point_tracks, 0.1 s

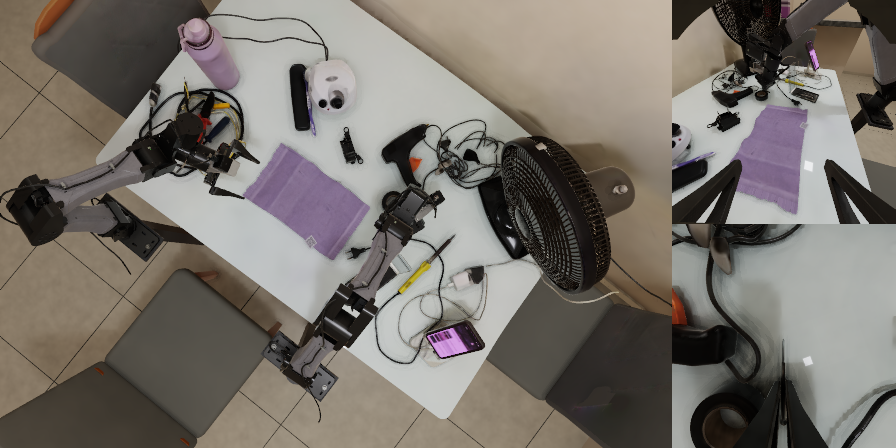R 209 -31 1311, 36 -16 92, 52 85 -5, 8. L -215 -110 1137, 85 39 35, -39 92 -8, 91. Camera 1320, 0 -7 -100
0: (401.2, 219.6, 1.201)
1: (408.4, 208.8, 1.312)
2: (413.7, 217.2, 1.311)
10: (199.8, 156.8, 1.096)
11: (237.9, 199.7, 1.133)
12: (256.3, 157.8, 1.142)

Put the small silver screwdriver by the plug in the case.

0: (400.4, 220.5, 1.204)
1: (408.2, 211.6, 1.316)
2: (412.0, 217.8, 1.314)
10: (199.8, 157.0, 1.096)
11: (237.9, 199.9, 1.133)
12: (256.4, 157.8, 1.142)
